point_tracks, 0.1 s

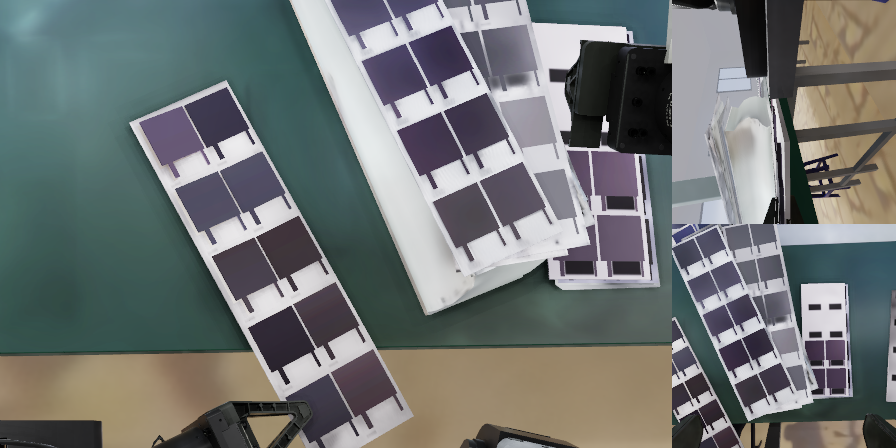R 210 -94 808, -16 -23 96, 98 3 18, 92. L -34 165 1015, 84 -35 41, -32 29 90, 5. Camera 1021, 17 -25 -95
0: (722.5, 112.3, 0.693)
1: (562.3, 84.4, 0.798)
2: (714.0, 93.0, 0.818)
10: (173.8, 474.8, 0.966)
11: (293.4, 416.0, 1.026)
12: (301.5, 411.8, 1.004)

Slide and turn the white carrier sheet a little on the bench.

0: (722.5, 112.3, 0.693)
1: (562.3, 84.3, 0.798)
2: (714.0, 92.9, 0.818)
10: (172.8, 471.6, 0.958)
11: (293.6, 410.1, 1.016)
12: (300.0, 406.6, 0.998)
